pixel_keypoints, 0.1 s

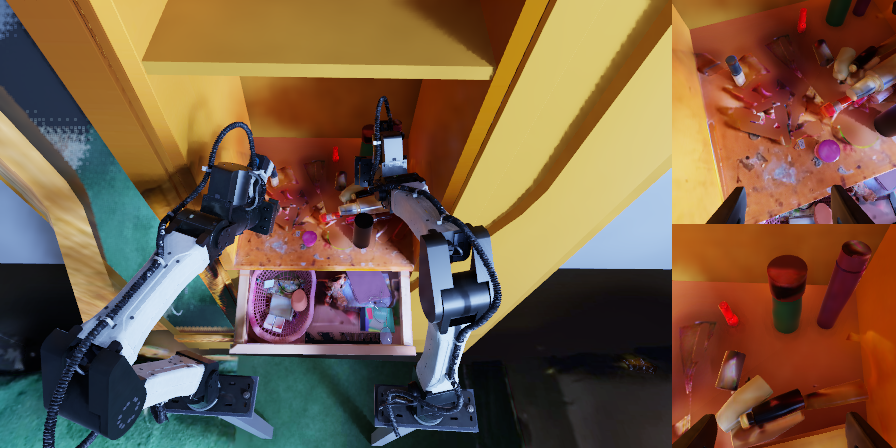R 100 -146 965, -6 -34 94, 100 -3 6, 75. L -151 -40 831, 23 -21 95, 94 28 -17, 50. Camera 895, 2 -54 -84

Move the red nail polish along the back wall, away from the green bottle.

R556430436525410442569410442 L413471528453458519427445520
